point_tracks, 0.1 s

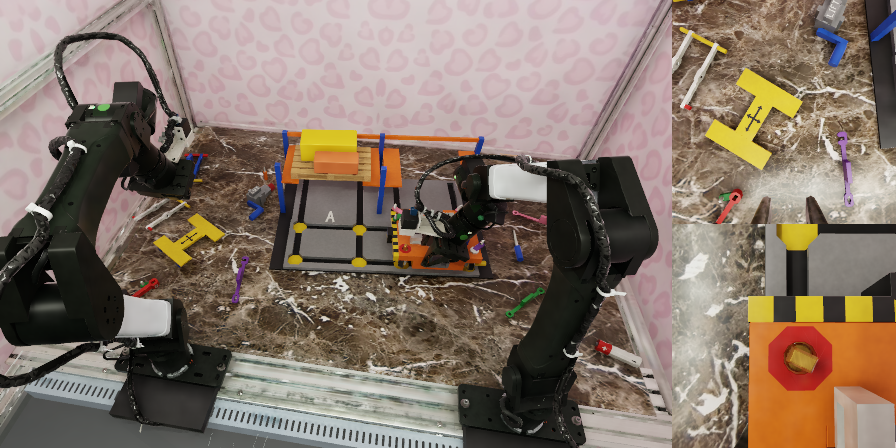R 191 69 878, -48 58 65, 4 -73 68, 31. L -293 -57 779, 7 30 95, 99 12 -11, 20. Camera 746, 0 -67 -74
0: (464.5, 223.8, 0.799)
1: (427.0, 266.1, 0.860)
2: (424.5, 247.4, 0.895)
10: (148.8, 166.0, 0.665)
11: (190.8, 194.8, 0.776)
12: (170.8, 192.5, 0.781)

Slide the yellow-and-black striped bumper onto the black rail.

0: (463.0, 225.8, 0.808)
1: (425.2, 261.2, 0.881)
2: (424.2, 253.8, 0.894)
10: (148.8, 166.0, 0.665)
11: (190.4, 194.8, 0.776)
12: (171.2, 192.5, 0.781)
